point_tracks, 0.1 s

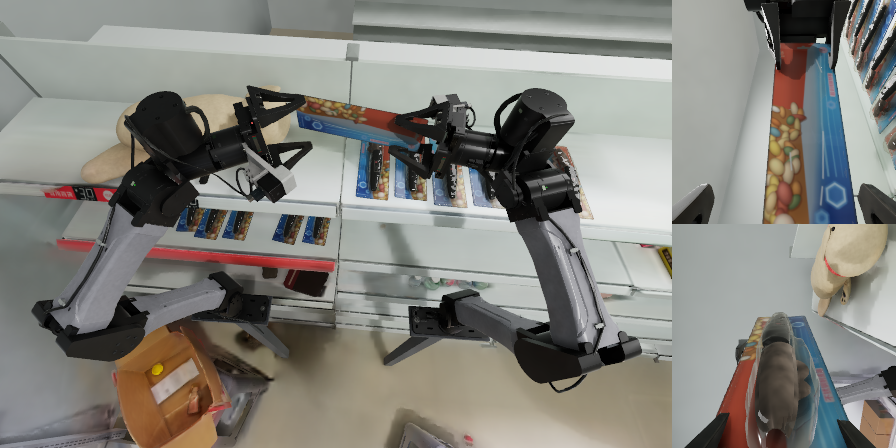R 106 -146 486, -97 -22 13, 0 49 87, 61. L -56 -156 470, 93 -33 14, 4 47 88, 91. Camera 842, 1 -51 -86
0: (474.0, 150.2, 0.471)
1: (404.7, 116.4, 0.451)
2: (395.4, 153.5, 0.521)
10: (227.4, 148.8, 0.454)
11: (305.5, 150.5, 0.519)
12: (295.5, 97.1, 0.421)

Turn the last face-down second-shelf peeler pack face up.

0: (474.2, 149.7, 0.470)
1: (401.2, 130.6, 0.466)
2: (398.8, 139.7, 0.506)
10: (229.6, 151.6, 0.464)
11: (304.7, 156.6, 0.535)
12: (298.5, 103.6, 0.439)
